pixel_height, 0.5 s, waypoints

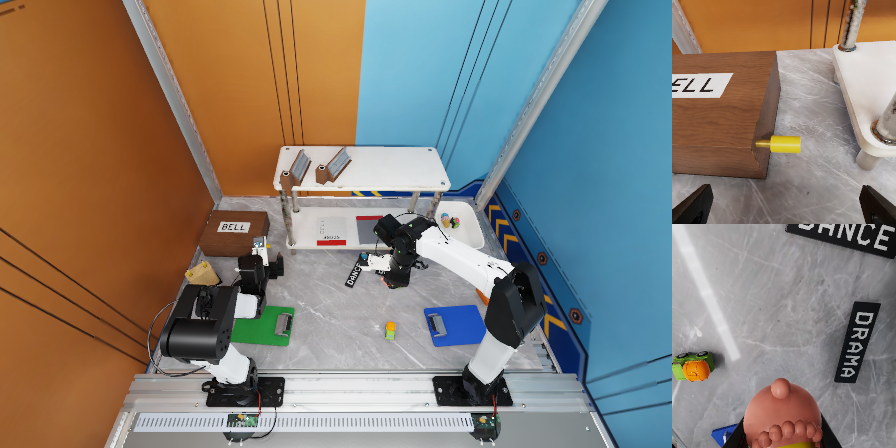R 182 746 416, -3 100 4, 26 -3 96, 36. L -234 782 531, -8 37 93, 99 9 5, 96. Camera 863, 1 76 65, 100 -1 0

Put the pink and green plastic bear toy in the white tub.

R448261157513567514464 L264255081
